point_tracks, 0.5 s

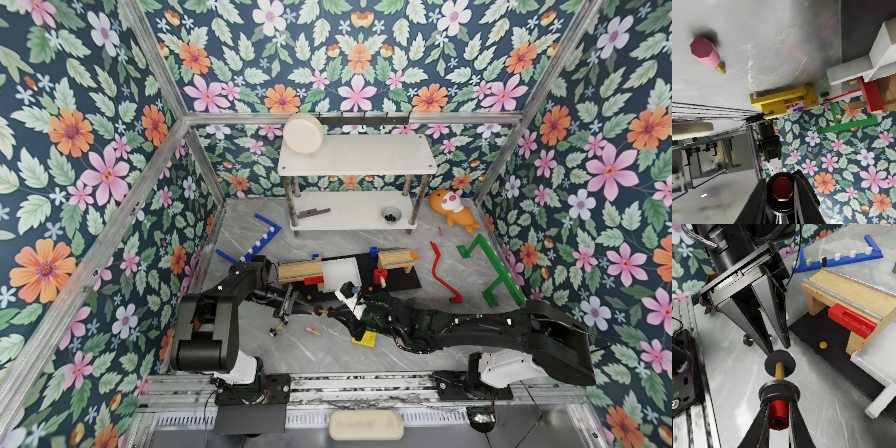R 3 251 769, -82 4 58, 47 -52 71, 14. L -83 253 819, 85 40 34, 26 -88 40, 21. Camera 908, 0 -63 -78
0: (375.5, 320.4, 0.700)
1: (334.1, 318.0, 0.757)
2: (339.9, 308.9, 0.781)
10: (270.8, 295.9, 0.778)
11: (310.2, 301.8, 0.827)
12: (306.1, 315.6, 0.810)

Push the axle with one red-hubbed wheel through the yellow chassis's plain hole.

0: (375.5, 320.4, 0.700)
1: (335.4, 316.1, 0.762)
2: (338.7, 310.7, 0.776)
10: (274.2, 297.1, 0.779)
11: (313.6, 302.6, 0.827)
12: (309.6, 316.6, 0.810)
